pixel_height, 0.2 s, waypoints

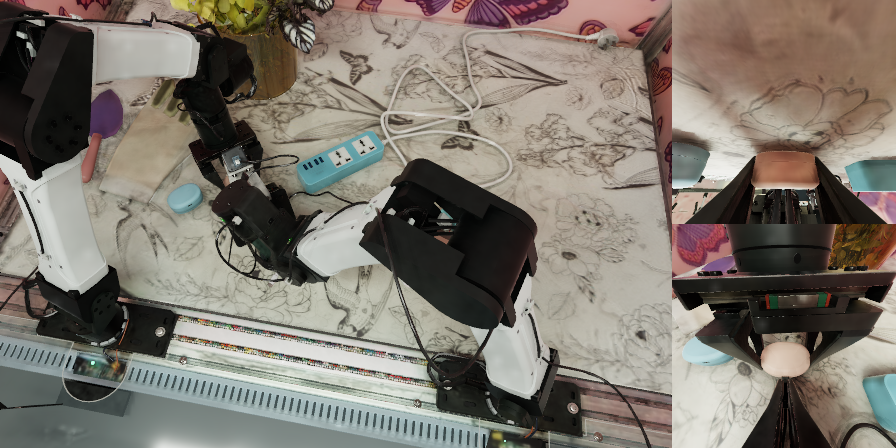R -149 670 374, -39 54 75, 89 -1 46, 7. L -167 681 410, 20 92 -34, 86 -1 50, 58. Camera 700, 0 90 43, 100 0 0

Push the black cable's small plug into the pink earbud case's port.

R245189038502502503493 L241186019495500500460
